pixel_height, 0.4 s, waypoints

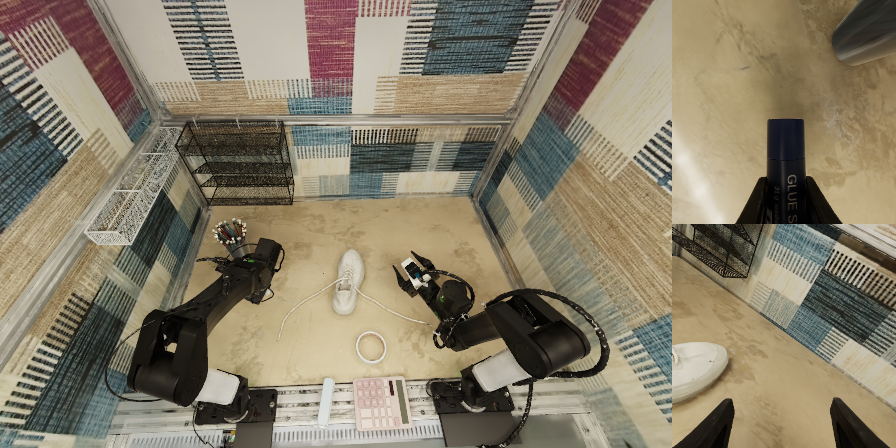R 202 729 456, -46 5 89, 78 -45 43, 66. L -256 787 408, -34 88 34, 36 -21 91, 24. Camera 879, -1 77 64, 100 1 0

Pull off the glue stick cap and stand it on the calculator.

R384266184538468472489 L276290136527542467489
